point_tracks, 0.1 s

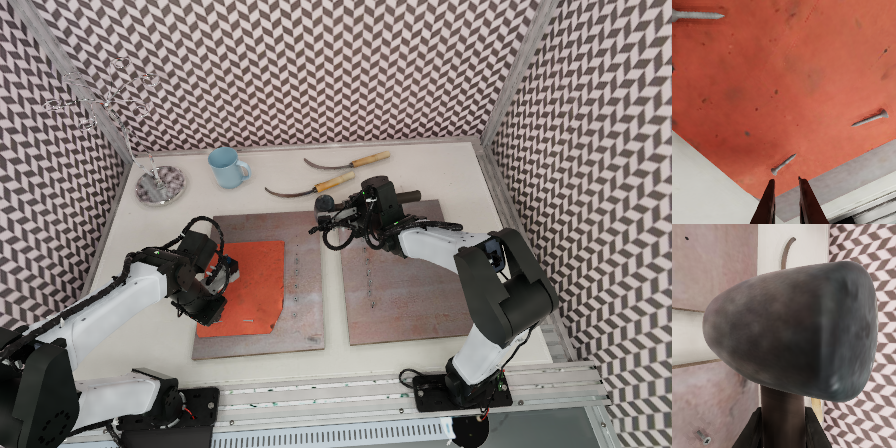R 27 -42 891, -46 -25 85, -11 -94 -33, 24. L -279 208 807, 9 55 83, 87 36 -33, 16. Camera 847, -1 -54 -84
0: (372.9, 218.4, 0.789)
1: (347.7, 215.4, 0.898)
2: (345.9, 198.7, 0.884)
10: (191.3, 295.0, 0.707)
11: (219.8, 318.6, 0.801)
12: (207.9, 311.6, 0.813)

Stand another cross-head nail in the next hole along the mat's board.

0: (372.9, 218.5, 0.789)
1: (347.2, 210.9, 0.894)
2: (346.4, 203.4, 0.888)
10: (187.5, 295.6, 0.702)
11: (222.4, 314.4, 0.799)
12: (207.6, 316.4, 0.803)
